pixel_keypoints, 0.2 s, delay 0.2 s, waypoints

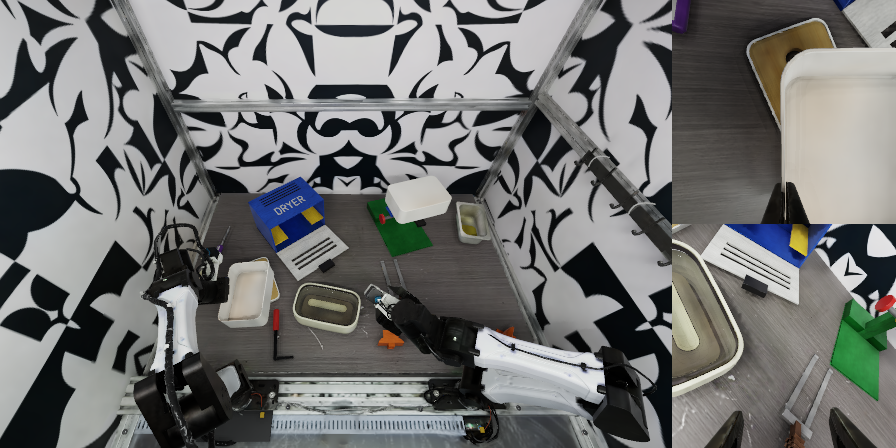R 134 201 774, -34 -26 90, 61 -79 1, 60. L -325 194 827, 13 21 97, 99 -10 -11, 4. Camera 894, 0 -62 -78

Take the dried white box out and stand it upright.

R589659555558636553581621564 L341633474360629479355632471
